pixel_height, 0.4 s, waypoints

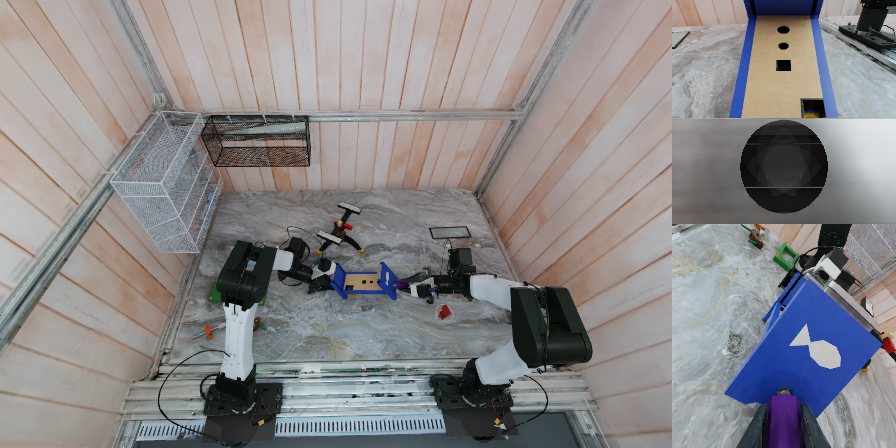R 199 789 397, -92 36 16, -8 -57 82, 23. L 1 861 435, 93 32 -18, -19 -1 -98, 20. Camera 880, 0 78 63, 100 0 0

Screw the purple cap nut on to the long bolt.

R402285092511502493485 L338285020500500500487
